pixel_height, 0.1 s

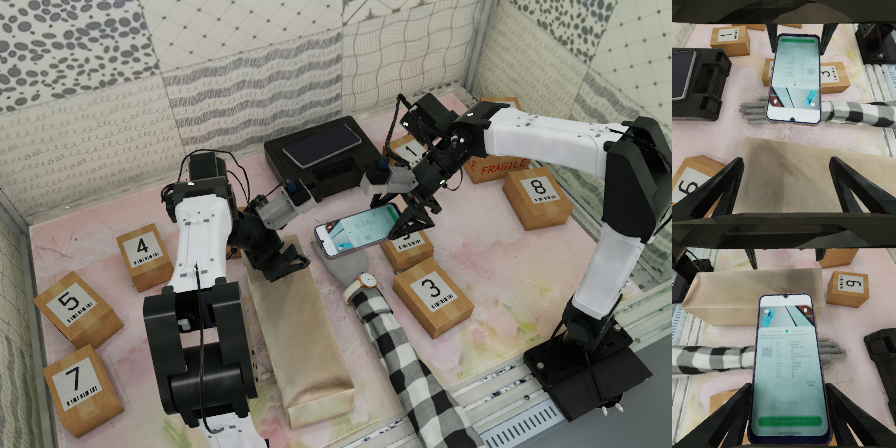R 90 734 593, -63 73 -27, -35 4 93, 75. L -75 724 530, 61 72 31, 47 -1 -89, 91. Camera 909, 0 78 62, 100 0 0

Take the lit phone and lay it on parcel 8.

R420200200502533502459 L292247187499504499501
